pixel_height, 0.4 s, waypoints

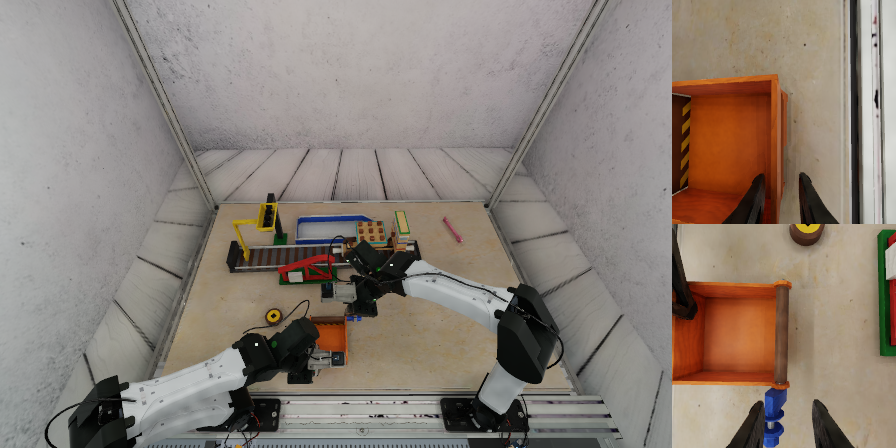R 24 749 353, -46 89 2, -5 -5 100, 33. L -53 815 235, 47 86 19, 1 22 -98, 25. Camera 880, -1 75 66, 100 1 0

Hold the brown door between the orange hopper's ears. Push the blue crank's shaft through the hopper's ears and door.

R356310146493501491501 L319360069500498497501
